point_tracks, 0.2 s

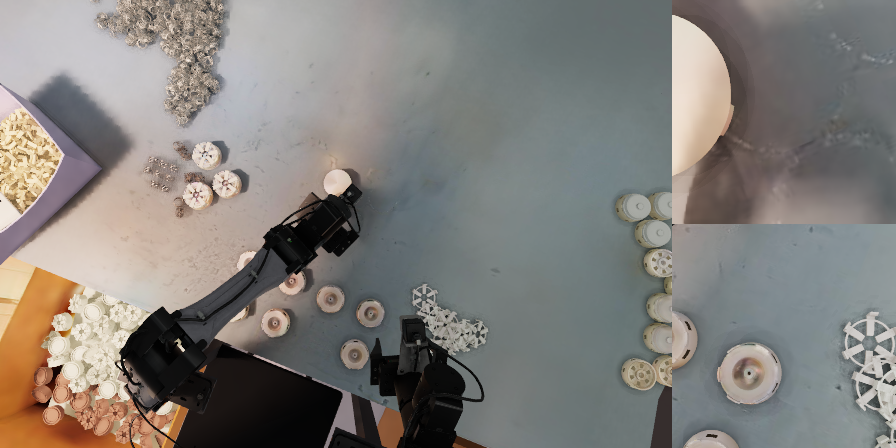R 121 220 705, -3 -44 90, 100 -4 2, 83. L -2 -15 880, 33 -26 91, 73 68 -6, 91. Camera 897, 0 -10 -99
0: (415.9, 398.1, 0.597)
1: (373.6, 344.4, 0.704)
2: (429.1, 341.9, 0.706)
10: (315.7, 232.3, 0.771)
11: (352.9, 234.2, 0.877)
12: (317.8, 201.2, 0.884)

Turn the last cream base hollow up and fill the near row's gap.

0: (416.0, 398.2, 0.597)
1: (373.5, 344.4, 0.704)
2: (429.4, 341.9, 0.706)
10: (309.5, 214.6, 0.755)
11: (348.7, 221.3, 0.859)
12: (314.2, 186.2, 0.869)
